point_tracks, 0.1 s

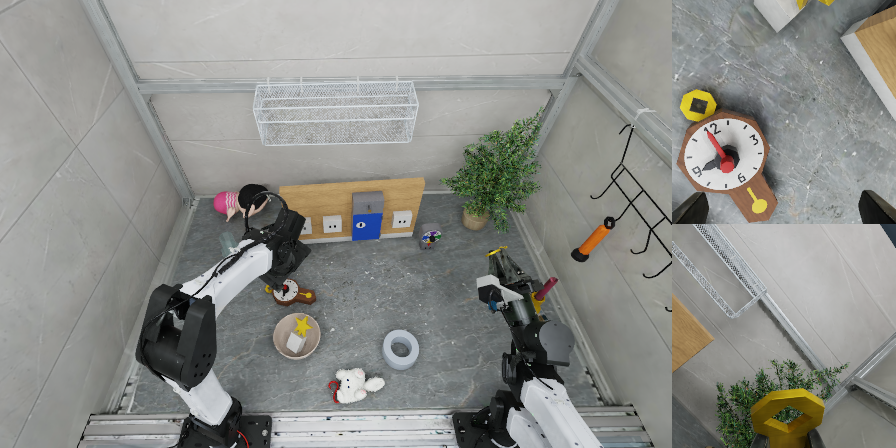R 341 63 710, -21 -93 30, 64 -36 -68, 17. L -128 116 912, 0 28 96, 61 -76 23, 87. Camera 879, -1 -65 -76
0: (519.3, 311.8, 0.674)
1: (489.8, 256.8, 0.723)
2: (507.0, 251.5, 0.697)
10: (281.5, 259.0, 0.796)
11: (300.9, 251.6, 0.924)
12: (275.5, 283.2, 0.899)

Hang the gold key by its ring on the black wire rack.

0: (538.8, 312.6, 0.654)
1: (530.5, 253.9, 0.704)
2: (542.7, 253.3, 0.689)
10: (277.5, 255.9, 0.815)
11: (292.5, 260.5, 0.943)
12: (274.0, 295.8, 0.884)
